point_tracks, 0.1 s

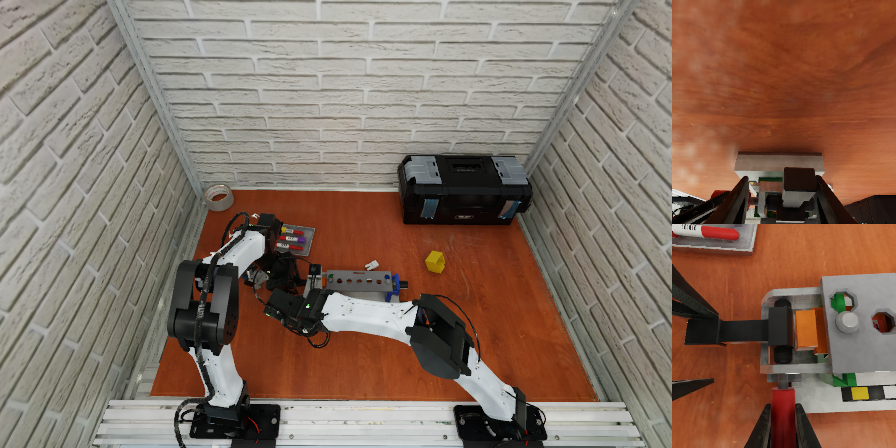R -58 214 896, 1 0 100, 100 5 -1, 16. L -117 171 930, 41 58 71, -1 -77 63, 45. Camera 895, 1 -62 -78
0: (311.0, 314.5, 0.776)
1: (308.4, 301.9, 0.896)
2: (321.4, 302.6, 0.896)
10: (271.6, 263.6, 0.845)
11: (295.5, 274.3, 0.950)
12: (293.8, 294.9, 0.909)

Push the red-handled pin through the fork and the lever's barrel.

0: (311.8, 309.7, 0.781)
1: (311.8, 298.6, 0.902)
2: (319.1, 298.9, 0.901)
10: (271.2, 263.1, 0.844)
11: (295.1, 273.2, 0.951)
12: (293.5, 294.0, 0.910)
